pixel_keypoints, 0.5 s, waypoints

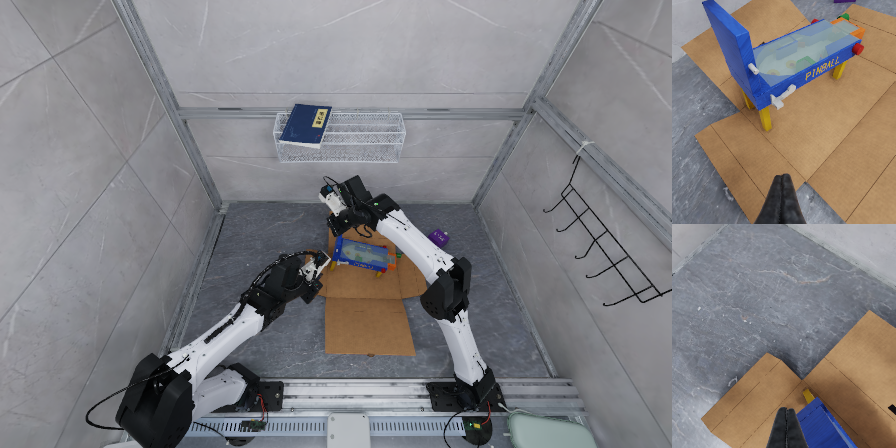R -19 0 880, -53 17 83, 71 -46 54, 0. L -51 157 826, 52 -10 85, 69 64 -34, 0. Camera 889, 1 -64 -77

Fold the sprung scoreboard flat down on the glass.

R518501542496512541500508540
